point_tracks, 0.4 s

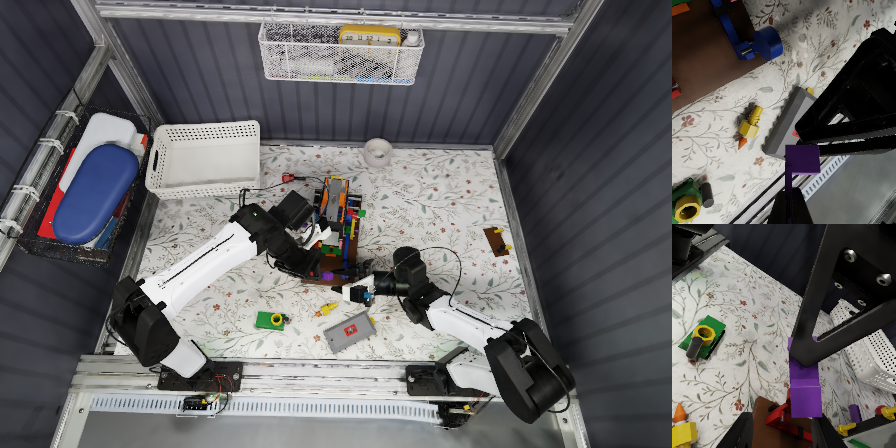R 2 136 873, -97 -2 26, -1 -100 -10, 37. L -46 121 846, 49 55 68, 74 14 -65, 3. Camera 981, 2 -48 -88
0: (386.8, 283.4, 0.842)
1: (336.9, 291.9, 0.876)
2: (336.8, 268.7, 0.870)
10: (286.4, 249.9, 0.765)
11: (319.9, 277.1, 0.839)
12: (312.8, 274.7, 0.854)

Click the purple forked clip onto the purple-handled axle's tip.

0: (383.7, 280.1, 0.833)
1: (332.7, 287.9, 0.863)
2: (332.9, 264.7, 0.855)
10: (286.5, 249.9, 0.765)
11: (319.4, 276.9, 0.840)
12: (313.3, 274.9, 0.853)
